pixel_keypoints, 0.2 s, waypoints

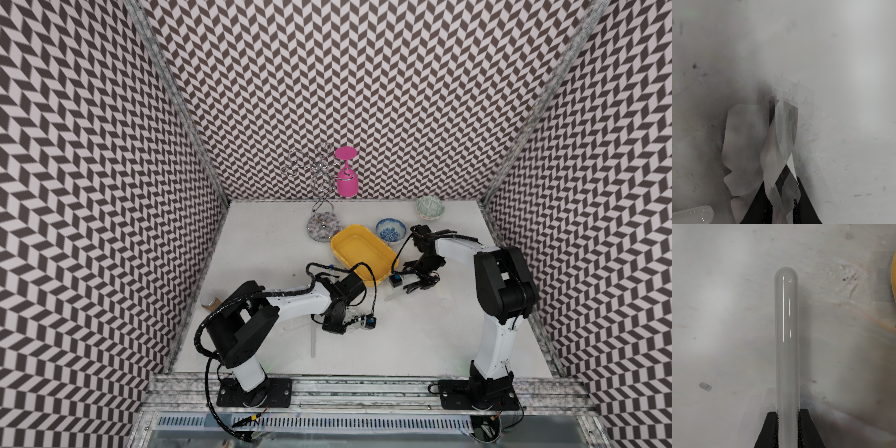R 246 222 936, -29 73 62, -41 -68 62, 13. L 14 316 872, 14 59 80, -24 80 -55, 13. Camera 894, -1 -63 -78

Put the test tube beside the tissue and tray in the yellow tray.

R592542432575582444572574437 L495621454501649457502639451
